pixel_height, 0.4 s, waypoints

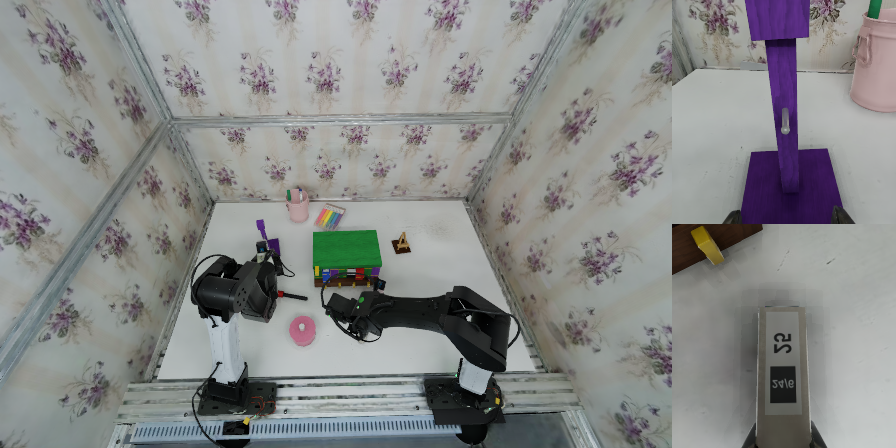R 109 848 331, 21 88 42, 90 -1 -43, 25. L -245 821 547, -23 21 95, 97 2 23, 49. Camera 884, 0 77 64, 100 0 0

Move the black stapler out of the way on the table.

R374312063500500500475 L267255070489511511501
